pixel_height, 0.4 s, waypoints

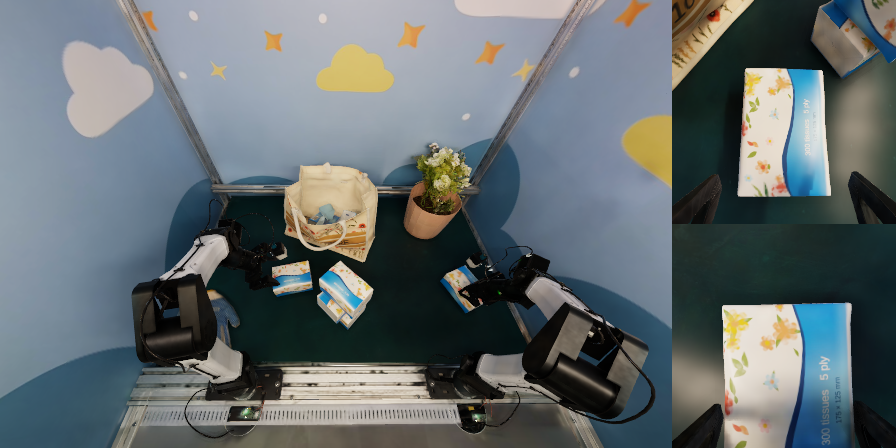R 475 726 317, -19 88 43, 92 1 39, 93. L -195 682 355, 59 79 12, 22 -1 -98, 94. Camera 798, 1 77 63, 100 -1 0

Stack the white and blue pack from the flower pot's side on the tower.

R467287048500501498501 L275271117500500500501
